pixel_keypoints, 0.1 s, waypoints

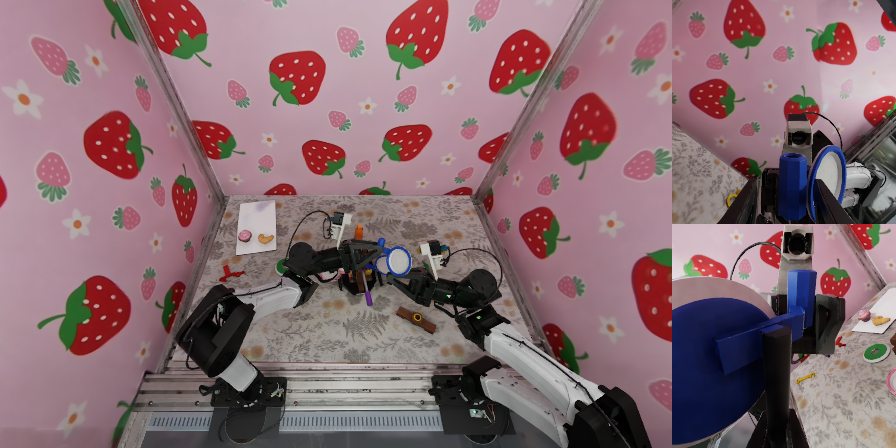R 140 132 668, -97 -23 8, 11 -13 98, 11. L 102 61 681, 96 -24 -15, -12 12 -99, 39. Camera 886, -1 -63 -78

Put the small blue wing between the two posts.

R605598500557582508556578491 L498548490544533495543527485
